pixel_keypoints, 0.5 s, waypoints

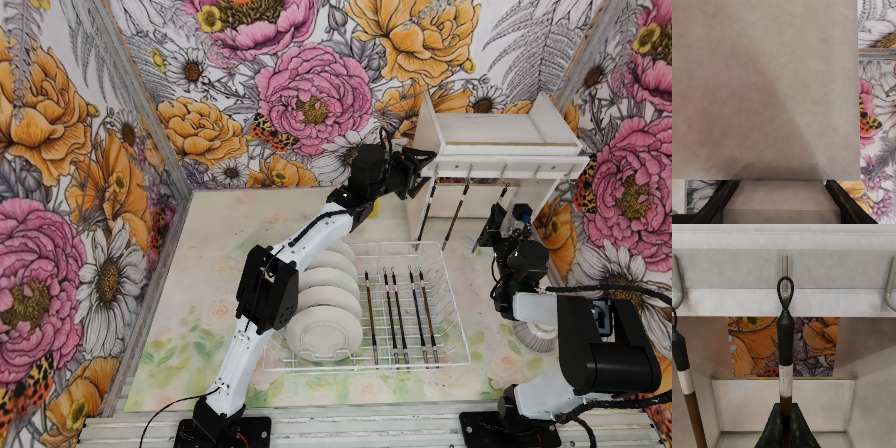R 393 -36 848, 2 -85 53, 100 1 -2, 6. L 219 -138 817, 89 -35 31, 0 -66 -75, 59. Camera 868, -1 -65 -76

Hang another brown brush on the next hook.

R669538511654474510661474510 L550437500594396506590429494
